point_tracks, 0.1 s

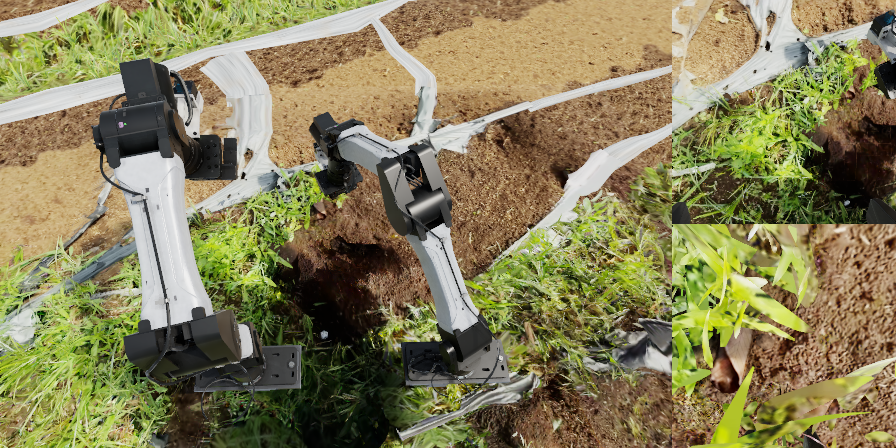R 3 -78 1066, -5 41 91, 90 -38 22, 26. L -225 -100 702, -1 0 100, 100 -2 1, 95. Camera 1237, 1 -49 -87
0: (339.9, 169.2, 0.957)
1: (329.0, 197.0, 1.061)
2: (345.0, 190.7, 1.071)
10: (177.2, 152.8, 0.582)
11: (237.6, 164.4, 0.702)
12: (170.2, 166.0, 0.701)

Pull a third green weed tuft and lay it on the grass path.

0: (340.9, 167.7, 0.947)
1: (334.3, 193.6, 1.055)
2: (341.3, 190.8, 1.059)
10: (177.2, 152.8, 0.582)
11: (237.7, 164.4, 0.702)
12: (170.2, 166.0, 0.701)
